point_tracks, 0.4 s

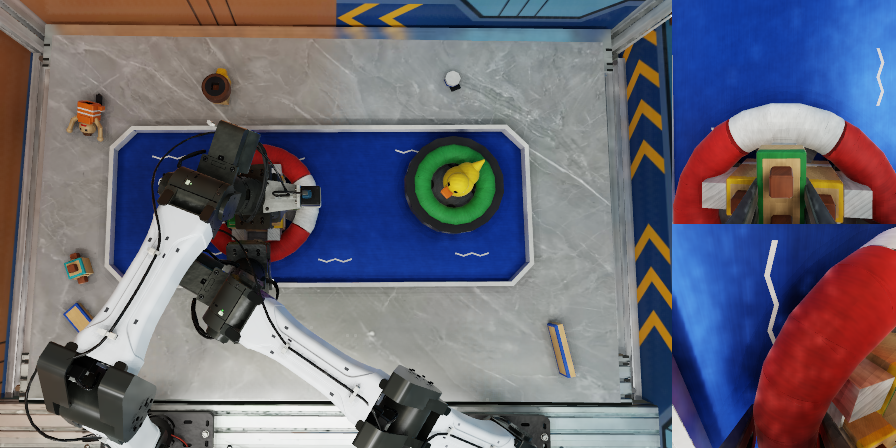R -144 55 821, 0 -29 96, 0 -96 -29, 40. L -96 -41 788, 41 1 91, 1 100 -1, 31. Camera 860, 1 -10 -100
0: (244.3, 281.6, 0.707)
1: (258.0, 269.3, 0.830)
2: (256.3, 238.7, 0.812)
10: (239.4, 195.9, 0.679)
11: (281.0, 215.0, 0.788)
12: (280.9, 186.0, 0.789)

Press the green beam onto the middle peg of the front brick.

0: (242.1, 282.2, 0.704)
1: (253.7, 259.8, 0.822)
2: (253.1, 249.5, 0.816)
10: (242.6, 195.1, 0.688)
11: (280.8, 208.2, 0.799)
12: (280.9, 196.9, 0.800)
